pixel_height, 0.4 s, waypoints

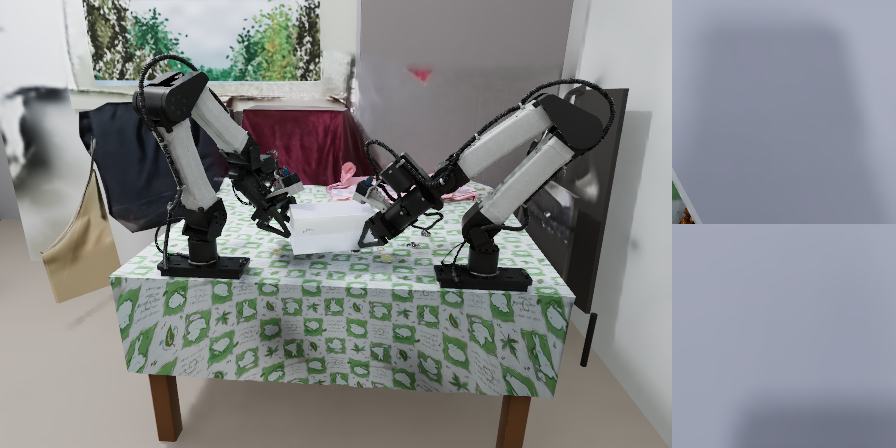R 78 376 996, -61 69 40, 53 -3 85, 56. L -102 365 1032, 71 62 -34, -46 4 -89, 58. Camera 440, 0 32 95, 100 0 0

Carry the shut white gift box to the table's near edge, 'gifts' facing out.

R360240085500527517495 L304233077498525485497
